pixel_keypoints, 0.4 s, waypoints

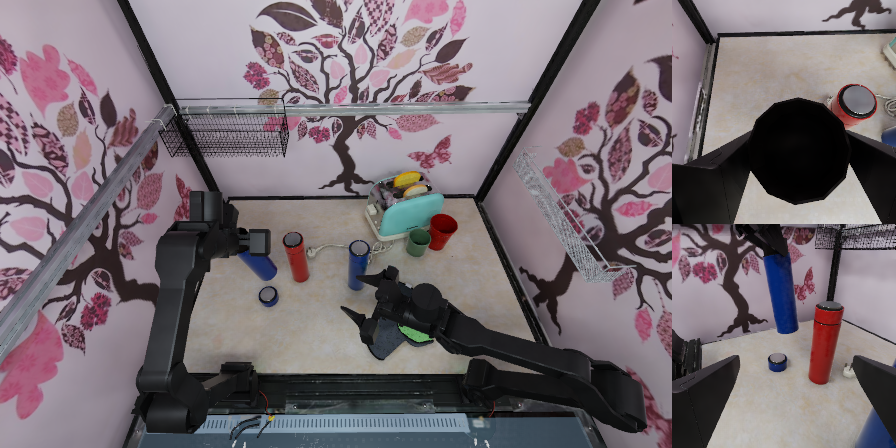R 42 172 672, -88 -22 43, 45 -69 56, 86. L -242 42 686, 2 0 100, 100 1 -2, 59. Camera 881, -1 -63 -77

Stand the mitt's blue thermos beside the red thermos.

R564629500509629503524580497 L405511690431509660409508659
